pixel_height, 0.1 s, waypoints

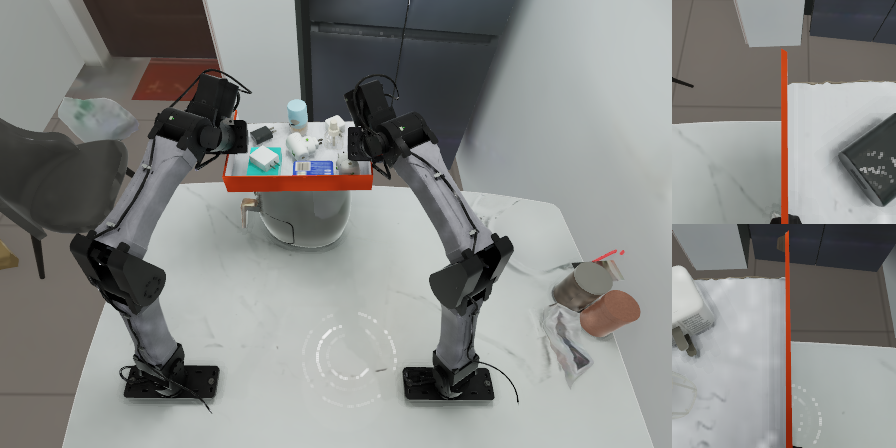R 86 608 623, 1 71 70, 100 -2 0, 3. L -222 619 646, -2 71 70, 100 0 2, 3. Camera 954, 2 83 56, 100 -2 0

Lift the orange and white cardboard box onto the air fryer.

R368147338501497502497 L231141330501500500497
